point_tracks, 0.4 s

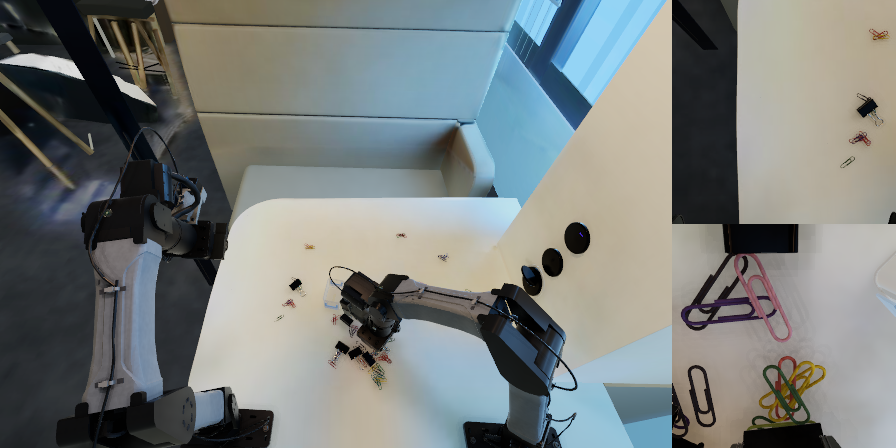R 102 295 824, -1 63 78, 65 -59 49, 32. L -271 42 648, 2 19 98, 100 2 -2, 92. Camera 846, 1 -63 -78
0: (381.6, 320.0, 0.731)
1: (369.7, 346.4, 0.811)
2: (381.7, 331.0, 0.837)
10: (171.2, 235.5, 0.530)
11: (229.6, 245.2, 0.647)
12: (174.7, 244.2, 0.649)

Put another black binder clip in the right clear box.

0: (380.8, 308.6, 0.705)
1: (368.1, 334.9, 0.789)
2: (379.7, 321.5, 0.811)
10: (171.2, 235.6, 0.530)
11: (229.6, 245.2, 0.647)
12: (174.7, 244.2, 0.649)
